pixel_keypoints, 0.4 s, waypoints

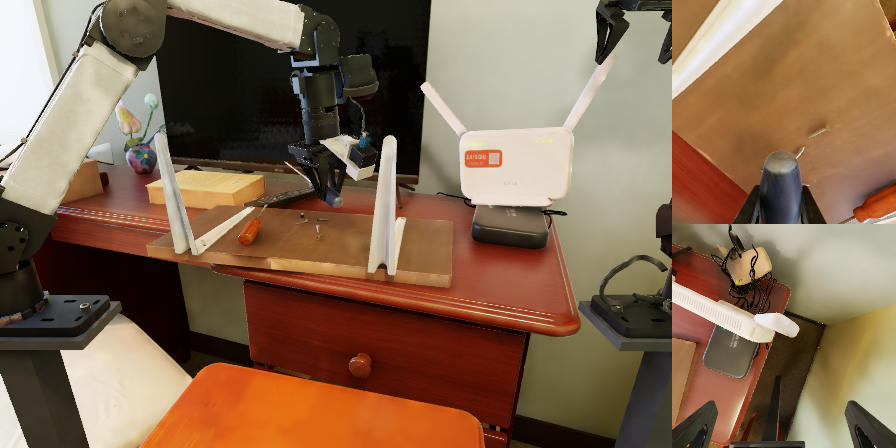R 462 -262 624, 2 68 74, 100 0 -3, 95. L -12 -56 699, 10 91 40, -79 31 -52, 27. Camera 289, -1 -94 -35

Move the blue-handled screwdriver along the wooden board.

R842128500 L453355474458467449470464426
